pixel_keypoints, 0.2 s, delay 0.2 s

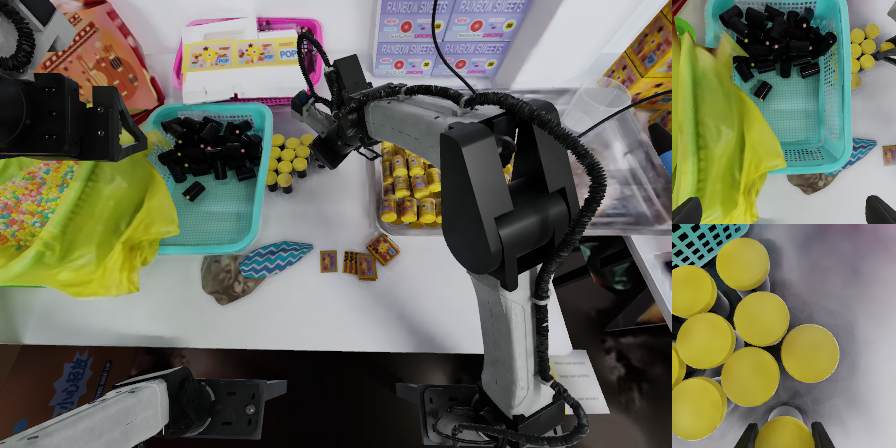R -33 -155 653, -44 8 89, 59 -73 35, 31. L -269 -93 330, 3 -3 100, 100 1 -3, 94. Camera 554, -2 -44 -90

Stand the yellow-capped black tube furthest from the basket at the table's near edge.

R526361422489404436502382434
